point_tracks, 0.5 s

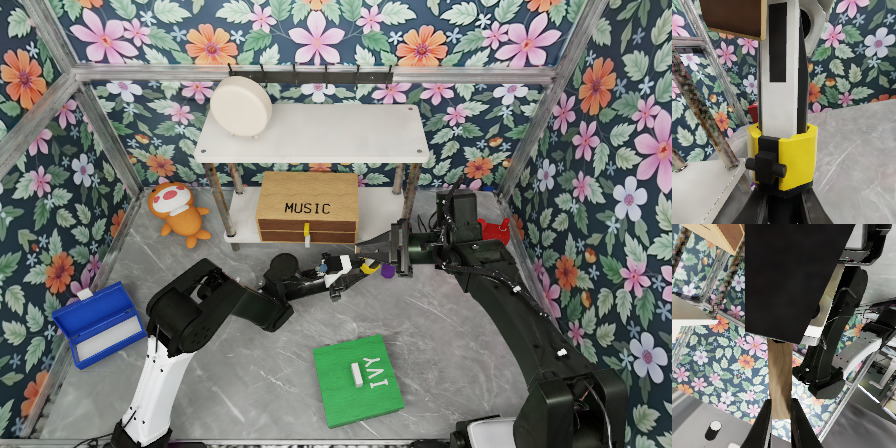R 50 49 725, -95 4 31, -2 98 -19, 14. L 65 102 875, 97 -22 9, 24 91 -35, 21. Camera 883, 1 -64 -76
0: (428.0, 248.3, 0.687)
1: (362.5, 240.9, 0.728)
2: (362.4, 259.1, 0.721)
10: (312.9, 281.7, 0.864)
11: (367.1, 277.8, 0.867)
12: (362.3, 260.6, 0.882)

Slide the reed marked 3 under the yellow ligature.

0: (426.9, 251.4, 0.703)
1: (364.3, 244.9, 0.752)
2: (363.8, 260.1, 0.745)
10: (312.9, 281.6, 0.863)
11: (366.5, 275.4, 0.869)
12: (363.0, 262.9, 0.880)
